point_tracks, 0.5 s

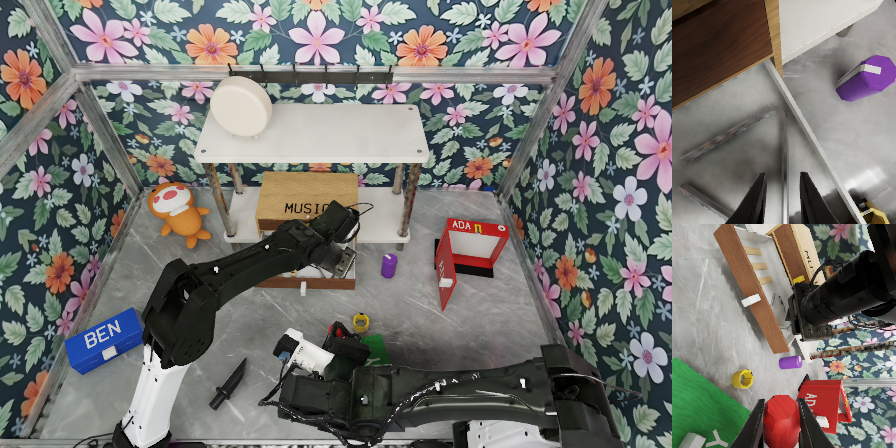R 0 203 723, -10 -43 90, 42 -84 -35, 23. L 9 87 938, 26 21 94, 85 41 -33, 26. Camera 883, 1 -64 -76
0: (343.4, 384.3, 0.615)
1: (331.1, 341.3, 0.731)
2: (340.7, 324.2, 0.715)
10: (325.5, 253.0, 0.825)
11: (347.9, 263.9, 0.930)
12: (331.7, 255.6, 0.945)

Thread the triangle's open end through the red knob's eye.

0: (343.5, 384.4, 0.615)
1: (332.3, 339.3, 0.729)
2: (339.7, 326.3, 0.717)
10: (326.4, 254.6, 0.840)
11: (347.9, 266.1, 0.945)
12: (331.8, 258.3, 0.960)
